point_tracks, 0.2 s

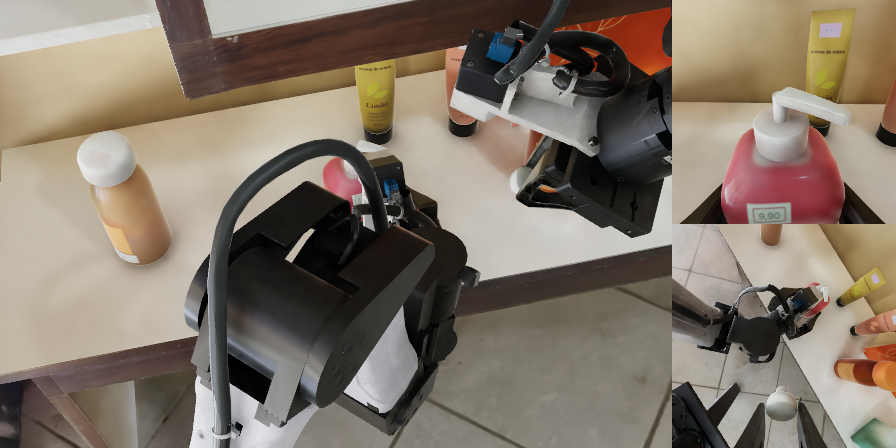R 139 -30 601, -41 22 88, 34 -86 37, 20. L 28 -26 881, -25 -70 67, 97 -23 12, 68. Camera 759, -7 -56 -82
0: (669.2, 125.1, 0.495)
1: (530.7, 205.3, 0.593)
2: (545.4, 156.1, 0.608)
10: (400.0, 286.9, 0.801)
11: (405.9, 188.8, 0.887)
12: (322.0, 208.5, 0.876)

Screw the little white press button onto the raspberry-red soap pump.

0: (669.2, 125.2, 0.495)
1: (534.4, 192.7, 0.597)
2: (541.8, 168.2, 0.605)
10: (399.3, 280.9, 0.788)
11: (386.2, 183.8, 0.869)
12: (339.9, 195.7, 0.865)
